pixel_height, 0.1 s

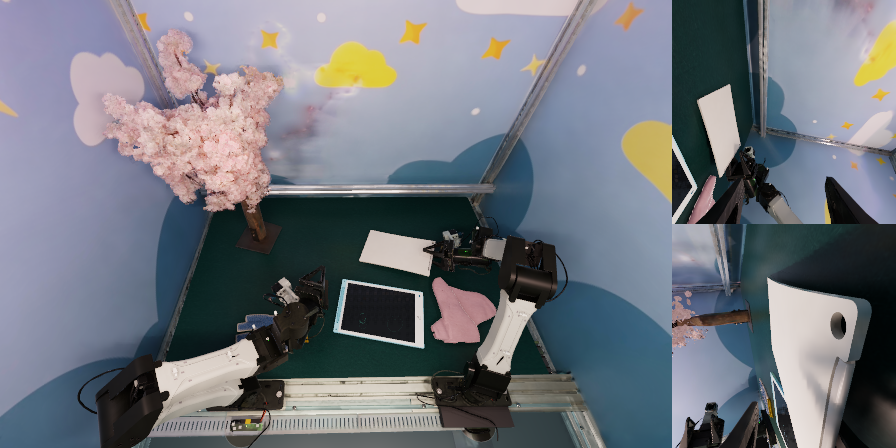R 336 840 551, -87 37 33, 34 93 -16, 44. L -29 682 371, 35 10 93, -11 -98 15, 59. Camera 900, 1 77 63, 100 -1 0

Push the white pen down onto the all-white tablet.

R426257042491500473507 L323277218500500500501
